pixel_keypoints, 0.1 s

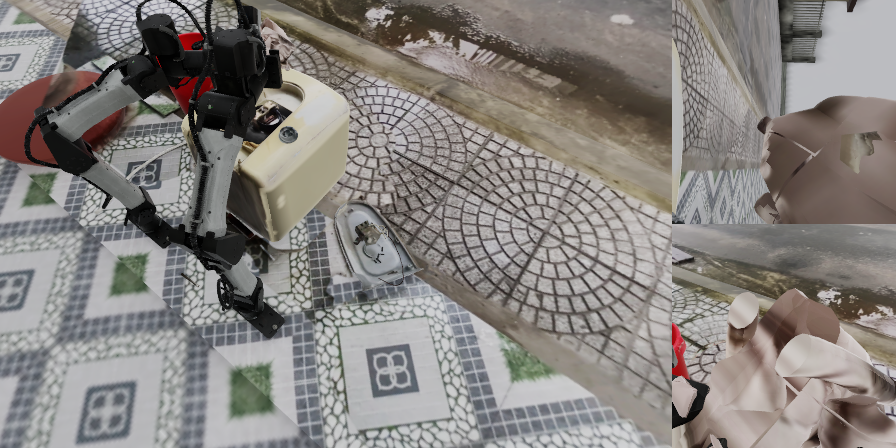R -157 -371 733, 8 -75 66, 100 7 -5, 51. L -206 -377 790, 100 -3 5, 3 -51 -86, 93. Camera 983, 0 -49 -87

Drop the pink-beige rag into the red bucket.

R409286502411250501425249507 L366261498414238520420279475
